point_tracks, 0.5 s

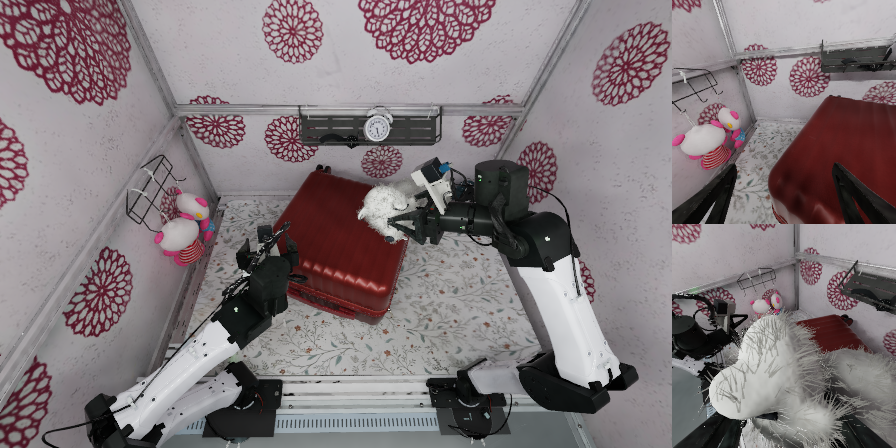R 133 -24 576, -81 -11 58, 52 -58 63, 66. L -173 42 699, -25 -66 71, 97 -12 23, 92. Camera 894, 0 -63 -77
0: (462.7, 217.9, 0.507)
1: (392.0, 224.5, 0.549)
2: (407.8, 201.3, 0.603)
10: (271.2, 279.2, 0.614)
11: (289.4, 237.8, 0.712)
12: (243.6, 243.9, 0.686)

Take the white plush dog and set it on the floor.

0: (475.3, 233.6, 0.510)
1: (410.9, 240.0, 0.580)
2: (418.0, 224.6, 0.603)
10: (248.7, 278.3, 0.633)
11: (263.6, 236.3, 0.729)
12: (218.7, 247.8, 0.699)
